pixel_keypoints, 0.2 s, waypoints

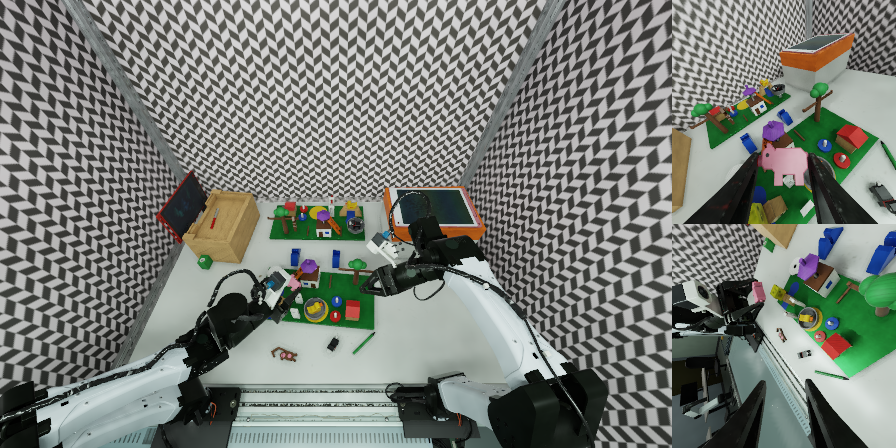R 79 156 603, -77 41 48, 56 9 82, 39. L -120 161 659, 59 -42 69, 74 62 -26, 48. Camera 795, -1 -64 -77

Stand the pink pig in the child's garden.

R568564504516592478524589475 L426647481473611468458587468
